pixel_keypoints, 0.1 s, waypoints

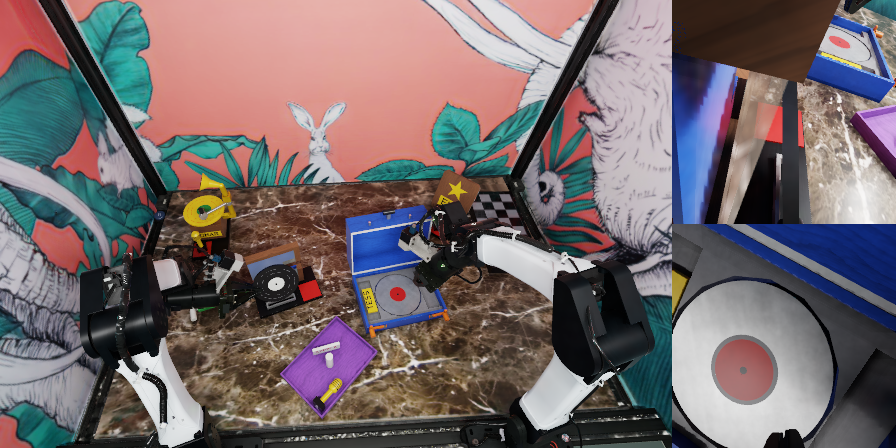R 198 139 852, -36 49 79, 73 -39 57, 0. L -189 161 844, 92 0 39, 34 50 -80, 4. Camera 827, -1 -63 -78

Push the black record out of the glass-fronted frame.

R612555499579587500584581500 L369606507422603510421596503
